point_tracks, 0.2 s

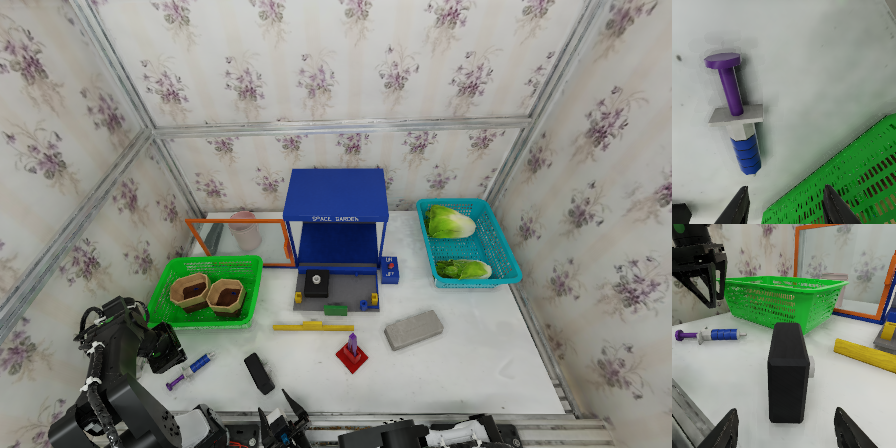R -150 434 695, -59 -59 55, 81 -48 35, 61. L -416 335 758, 6 51 86, -63 -64 43, 49. Camera 860, -3 -66 -75
0: (299.7, 455.3, 0.630)
1: (258.7, 415.8, 0.681)
2: (288.3, 392.5, 0.709)
10: (150.1, 344.2, 0.655)
11: (173.0, 340.6, 0.773)
12: (183.4, 362.4, 0.743)

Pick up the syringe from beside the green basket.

0: (299.8, 455.2, 0.630)
1: (258.8, 415.8, 0.681)
2: (288.2, 392.6, 0.709)
10: (155.1, 350.4, 0.660)
11: (180.5, 349.1, 0.775)
12: (190.9, 370.3, 0.740)
